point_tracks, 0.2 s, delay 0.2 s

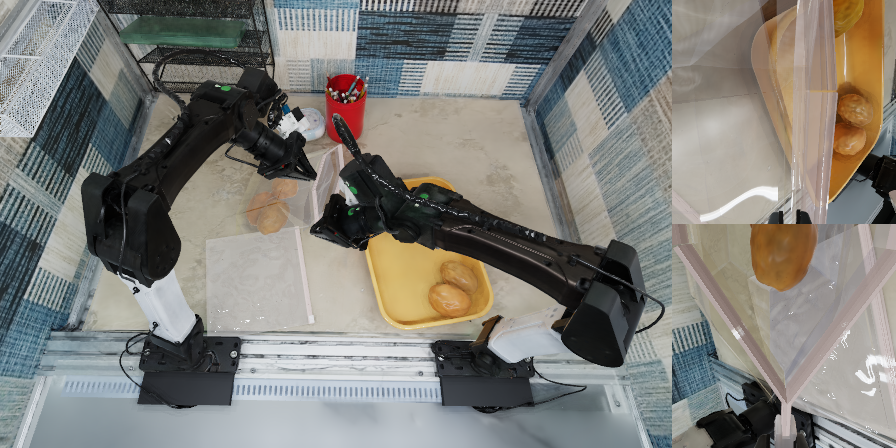R -33 13 708, -70 18 69, 68 47 56, 11. L -54 -100 754, 67 41 62, 73 -18 -66, 4. Camera 832, 2 -46 -89
0: (365.9, 218.5, 0.625)
1: (312.9, 226.9, 0.700)
2: (324.4, 234.5, 0.717)
10: (262.8, 143.0, 0.679)
11: (313.3, 173.5, 0.746)
12: (305.4, 176.6, 0.762)

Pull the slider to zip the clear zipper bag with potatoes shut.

0: (363.5, 218.5, 0.632)
1: (313.8, 228.7, 0.710)
2: (321.1, 233.6, 0.721)
10: (263.0, 142.8, 0.680)
11: (312.9, 173.9, 0.747)
12: (306.3, 176.5, 0.760)
